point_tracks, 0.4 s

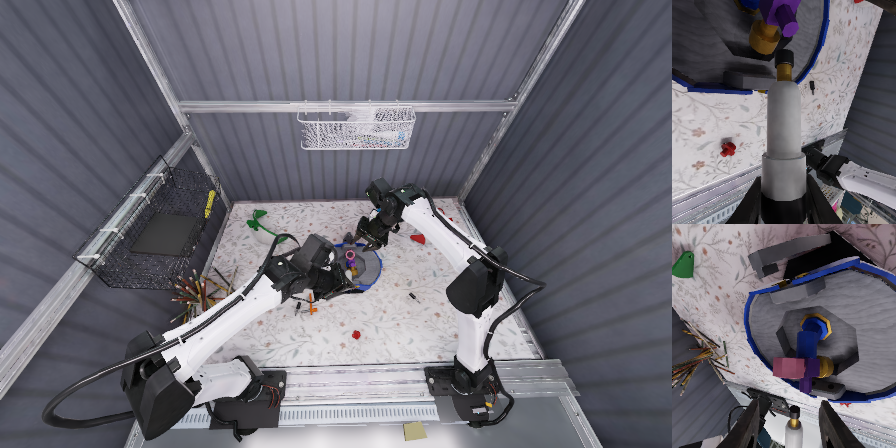R 75 70 731, -48 59 65, 84 52 15, 42. L 30 184 638, 65 37 67, 72 -57 -39, 27. Camera 792, -1 -64 -77
0: (381.1, 223.7, 0.652)
1: (350.9, 240.5, 0.726)
2: (366.7, 250.1, 0.735)
10: (317.0, 279.5, 0.558)
11: (352.7, 284.2, 0.629)
12: (340.5, 291.8, 0.647)

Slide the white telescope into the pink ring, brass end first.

0: (379.6, 224.1, 0.659)
1: (349.9, 241.4, 0.731)
2: (365.2, 251.5, 0.737)
10: (319.4, 264.8, 0.565)
11: (355.5, 268.9, 0.632)
12: (348.5, 278.1, 0.641)
